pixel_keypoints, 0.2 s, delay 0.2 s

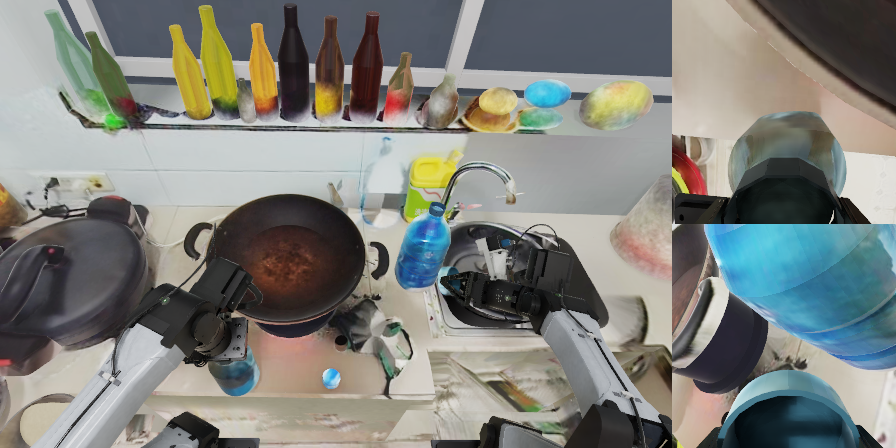R 255 126 754, -66 -12 74, 72 15 67, 61. L -209 230 651, -8 46 88, 99 -2 10, 54. Camera 988, 3 -66 -75

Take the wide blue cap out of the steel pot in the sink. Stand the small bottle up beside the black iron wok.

R657619453593586441599586416 L340642528371664518353664527
